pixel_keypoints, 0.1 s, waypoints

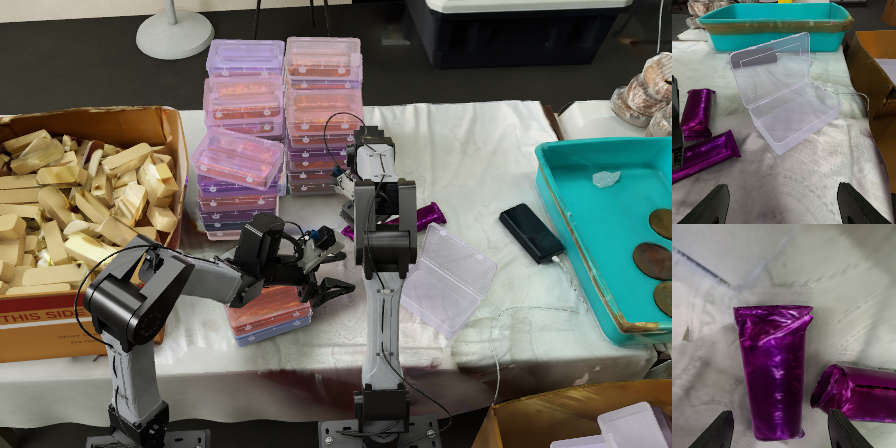R 73 5 1397, 5 55 83, 77 -55 32, 62. L 16 90 1232, 92 7 39, 21 76 -61, 71. Camera 1138, 1 -64 -77

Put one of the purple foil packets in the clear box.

R533470519520538515550504516 L448568499514599501503544499
